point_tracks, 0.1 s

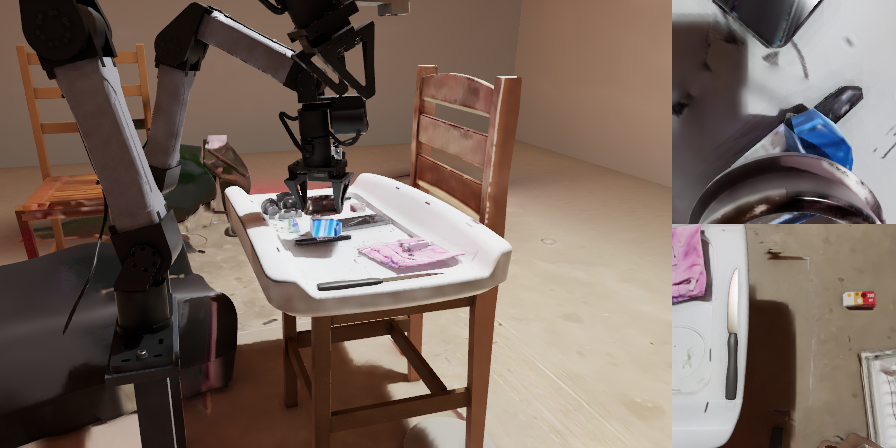R 20 -170 660, 47 80 38, 29 27 -92, 92. L -28 -36 1075, 8 93 36, 93 6 -36, 73. Camera 345, -1 -96 -28
0: (304.3, -9.2, 0.614)
1: (339.1, 83.8, 0.711)
2: (368.4, 86.9, 0.608)
10: (316.2, 146.6, 1.031)
11: (343.6, 206.9, 1.058)
12: (300.5, 204.7, 1.091)

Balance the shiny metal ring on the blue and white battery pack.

0: (304.1, -9.3, 0.614)
1: (339.0, 83.7, 0.711)
2: (368.2, 86.7, 0.608)
10: (318.2, 153.3, 1.035)
11: (342.6, 213.8, 1.063)
12: (302.0, 210.1, 1.095)
